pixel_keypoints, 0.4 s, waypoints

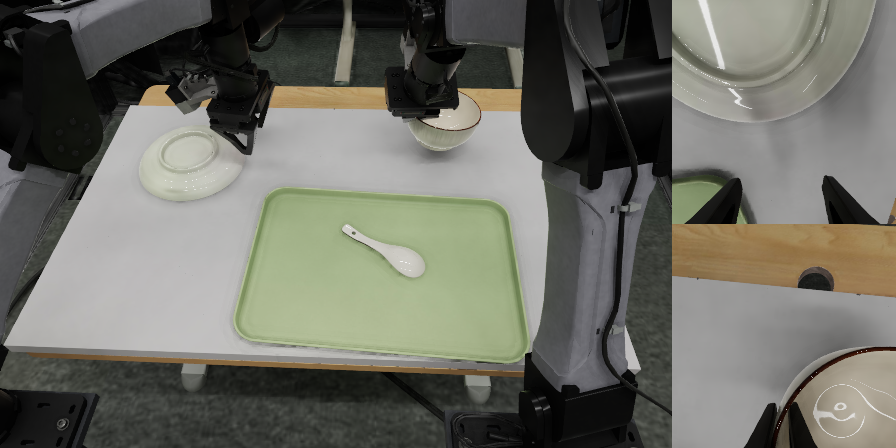R 119 -177 762, -6 22 97, 100 -4 7, 10. L -137 -145 762, 6 58 81, 21 -80 56, 61. Camera 562, -3 -63 -78

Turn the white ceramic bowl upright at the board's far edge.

R582311541561363536573361534 L395278497414352494401399493
